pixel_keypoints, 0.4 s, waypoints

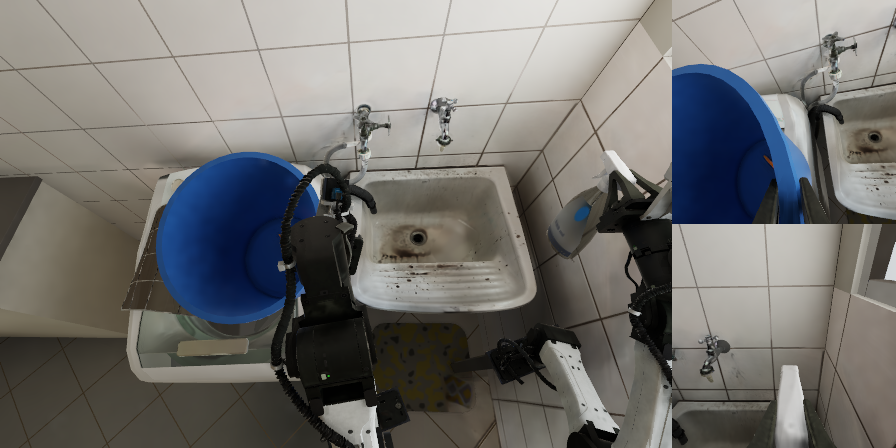R 484 -79 535, 2 -89 45, 100 -2 -9, 18. L -26 -1 519, -11 -53 84, 98 8 18, 14. Camera 1217, -10 -45 -89

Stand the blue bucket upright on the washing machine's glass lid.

R815528500778431498792430501 L473558571474505567463504574
